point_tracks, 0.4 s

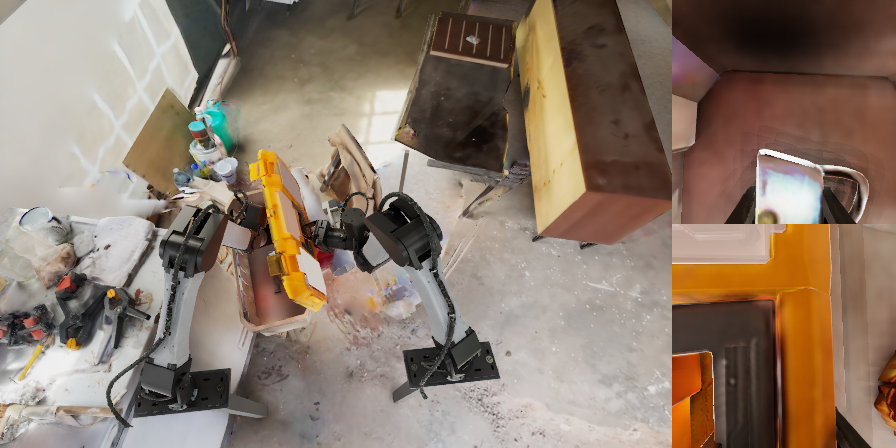R -95 29 1029, -93 -11 36, 30 39 87, 52. L -243 40 1204, -2 -2 100, 95 -30 1, 37. Camera 916, -2 -50 -87
0: (341.7, 239.2, 0.985)
1: (297.6, 229.4, 0.998)
2: (307.2, 238.6, 1.060)
10: (256.0, 238.2, 1.084)
11: (271.3, 233.5, 1.204)
12: (255.1, 238.6, 1.203)

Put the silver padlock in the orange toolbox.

0: (341.6, 239.2, 0.985)
1: (300.3, 232.1, 1.015)
2: (304.5, 236.1, 1.043)
10: (259.5, 237.6, 1.104)
11: (272.5, 230.9, 1.224)
12: (258.5, 235.1, 1.223)
